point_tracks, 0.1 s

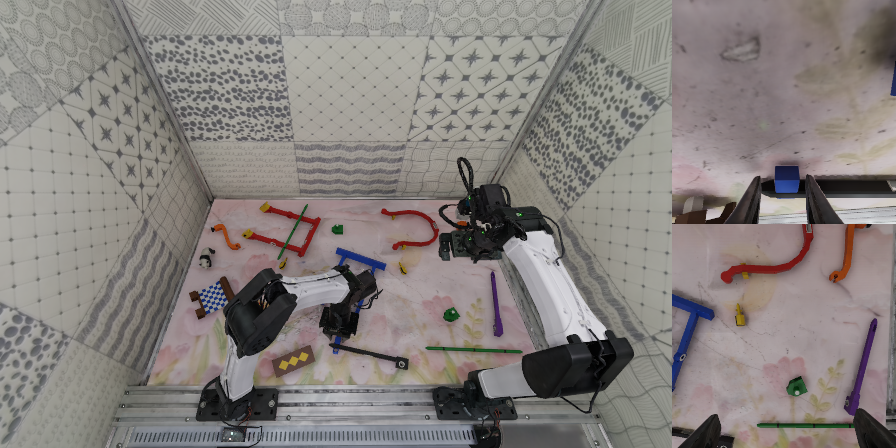R 328 76 766, -1 31 95, 100 0 1, 92. L 4 331 841, -5 81 58, 98 17 -14, 32. Camera 881, 0 -64 -77
0: (481.1, 240.7, 0.652)
1: (438.3, 252.5, 0.766)
2: (480.2, 252.3, 0.766)
10: (339.7, 311.2, 0.771)
11: (346.0, 339.2, 0.838)
12: (328.6, 335.2, 0.845)

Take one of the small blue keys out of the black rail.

0: (481.1, 240.7, 0.652)
1: (438.3, 252.5, 0.766)
2: (480.2, 252.3, 0.767)
10: (339.7, 311.9, 0.774)
11: (346.4, 339.3, 0.841)
12: (329.1, 335.5, 0.849)
